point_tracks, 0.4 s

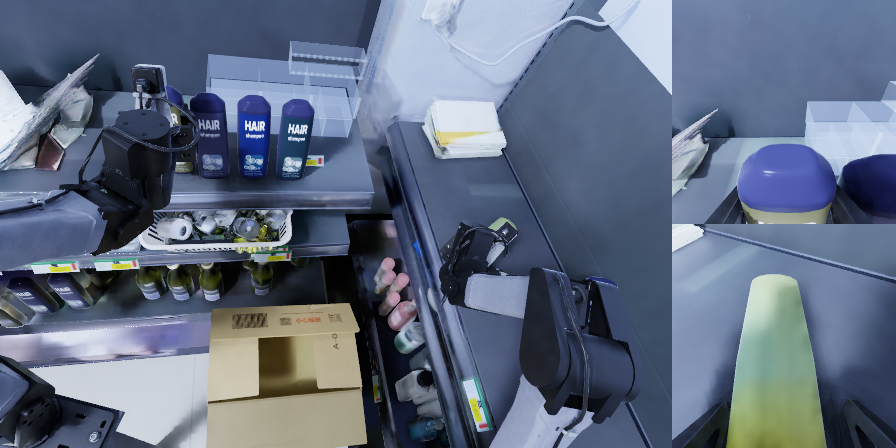R 322 75 856, 55 -11 83, 62 72 -32, 86. L -274 -184 614, -15 -77 62, 97 0 23, 55. Camera 698, 20 -54 -82
0: (464.6, 268.5, 0.757)
1: (461.9, 240.4, 0.873)
2: (496.9, 275.5, 0.839)
10: (155.2, 159.4, 0.540)
11: (190.8, 111.4, 0.623)
12: (140.8, 108.4, 0.606)

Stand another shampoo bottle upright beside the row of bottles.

0: (464.8, 267.2, 0.758)
1: (460.0, 237.8, 0.874)
2: (495.7, 271.9, 0.844)
10: (154.5, 165.6, 0.547)
11: (174.5, 116.0, 0.624)
12: (151.5, 114.9, 0.616)
